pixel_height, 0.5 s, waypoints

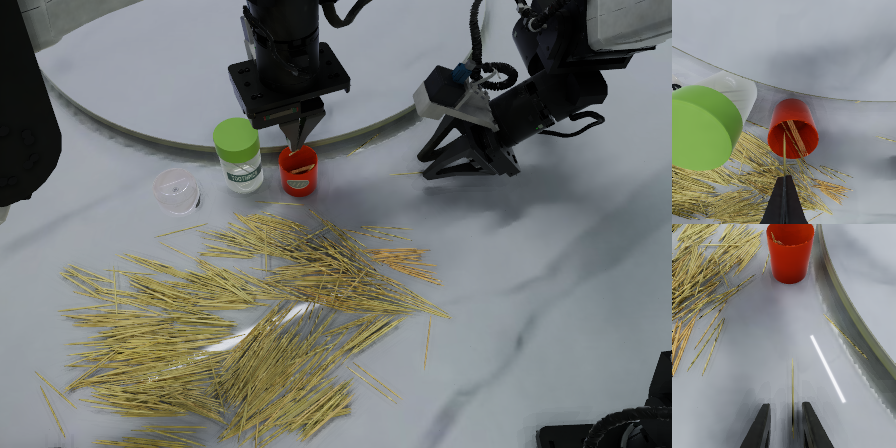R 124 506 406, -76 65 -10, -13 1 99, 23. L -37 440 383, 0 100 -5, 92 2 39, 0. Camera 531, 2 85 53, 100 -2 0

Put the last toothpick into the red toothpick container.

R428171006499501500501 L295145085494501498515
